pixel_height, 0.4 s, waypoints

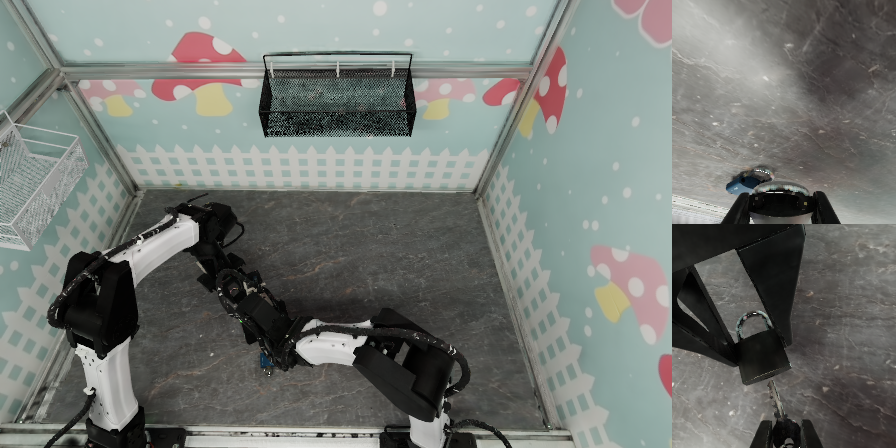R -187 811 381, -47 63 62, 85 15 50, 15. L -238 812 425, 29 93 -24, 66 -1 75, 31. Camera 893, 1 78 62, 100 -1 0

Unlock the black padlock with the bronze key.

R254309085500502501495 L237294081500500500495
